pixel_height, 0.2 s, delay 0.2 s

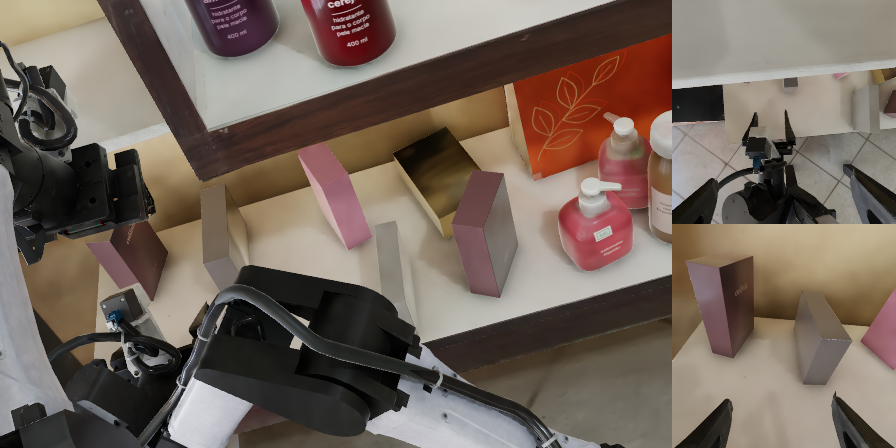R -407 783 602, -7 22 97, 99 -14 10, 69. L -375 540 550, -2 88 48, 100 -2 8, 92. Camera 850, -20 73 66, 96 27 0

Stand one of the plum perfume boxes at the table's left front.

R127320057502509509499
